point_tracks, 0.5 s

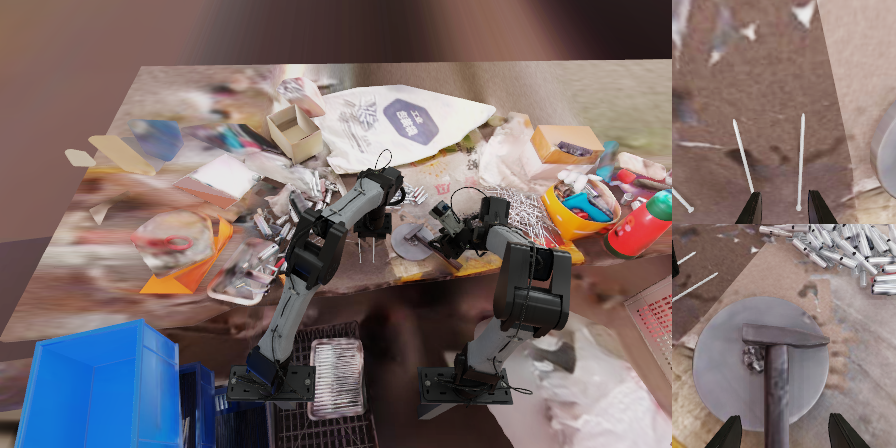R 285 38 1024, -48 1 88, 68 -62 38, 53. L 100 43 1052, 2 55 83, 100 5 -5, 30. Camera 946, -3 -55 -83
0: (472.0, 238.8, 0.919)
1: (429.8, 246.0, 1.010)
2: (444.8, 229.5, 1.038)
10: (373.5, 214.9, 0.952)
11: (379.4, 239.2, 1.050)
12: (362.2, 238.3, 1.053)

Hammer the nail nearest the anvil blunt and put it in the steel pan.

0: (470.3, 239.5, 0.920)
1: (427.7, 246.9, 1.009)
2: (442.0, 230.6, 1.038)
10: (374.2, 216.4, 0.956)
11: (379.9, 240.9, 1.053)
12: (363.0, 240.2, 1.056)
